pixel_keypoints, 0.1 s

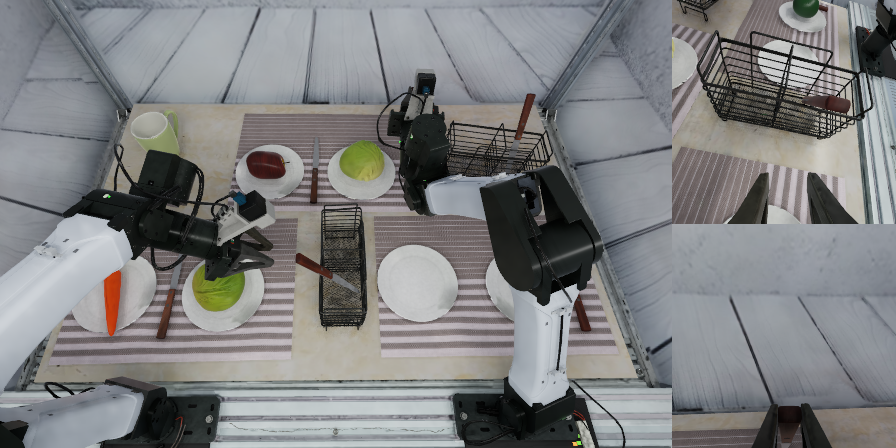R 161 -270 738, 8 -91 41, 100 6 -5, 16. L -116 50 591, 78 27 57, 18 77 -61, 29. Camera 712, 0 -47 -88

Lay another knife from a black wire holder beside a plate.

R577378496570305496584307496 L351514445432555436433516425
